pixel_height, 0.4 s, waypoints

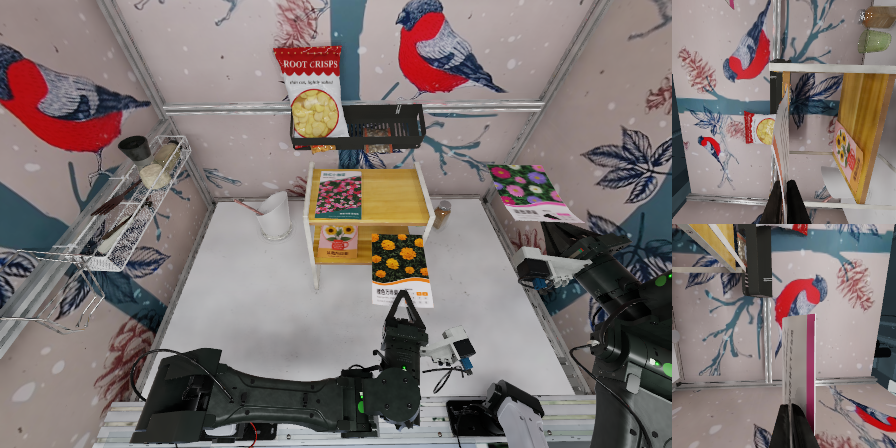R 373 357 305, -27 -3 96, 1 -100 -3, 3. L 126 472 217, 19 -4 98, 4 100 4, 3. Camera 796, 0 76 65, 100 0 0

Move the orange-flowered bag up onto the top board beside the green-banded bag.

R548222439500500500497 L408264382500496507497
